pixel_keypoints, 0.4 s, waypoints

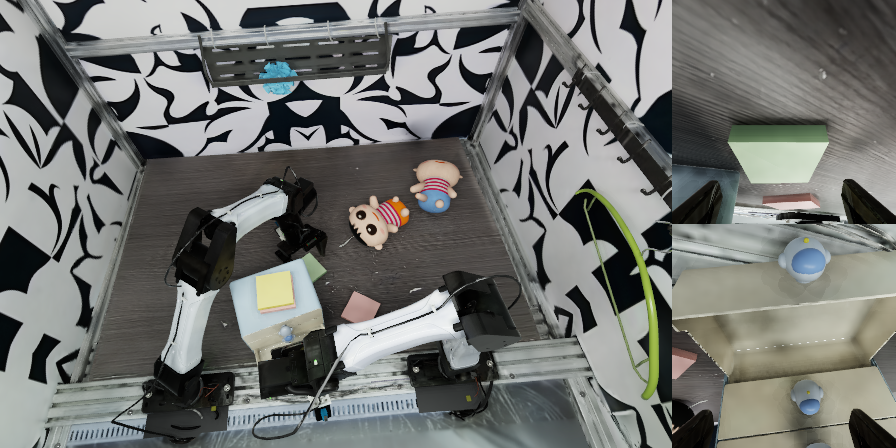R -67 271 778, -22 13 97, -95 22 -24, 87. L -72 103 984, 30 76 58, 75 -56 34, 78. Camera 909, -2 -55 -83

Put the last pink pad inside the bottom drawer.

R532657542543670519494661536 L458507500487542499461572501
